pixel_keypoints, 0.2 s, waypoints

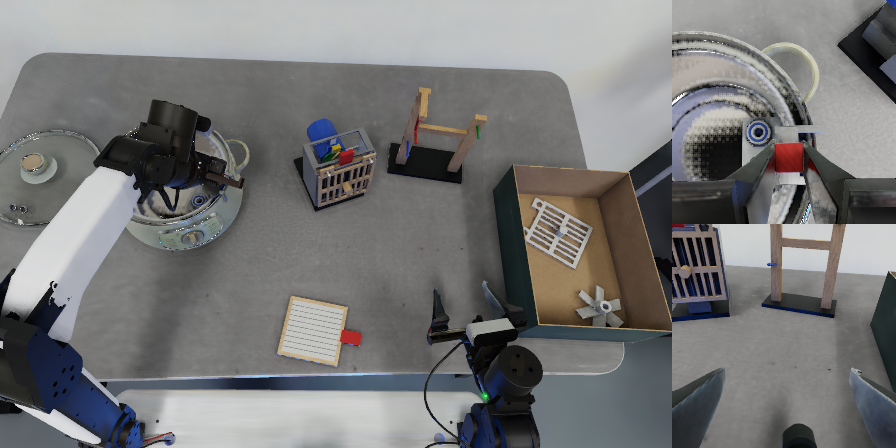R 224 123 786, -17 -75 65, 99 -10 13, 87. L -223 -91 785, 10 -7 99, 95 30 -8, 18. Camera 852, 6 -42 -90

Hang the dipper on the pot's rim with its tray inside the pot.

R650696500 L347420503392433502362419504
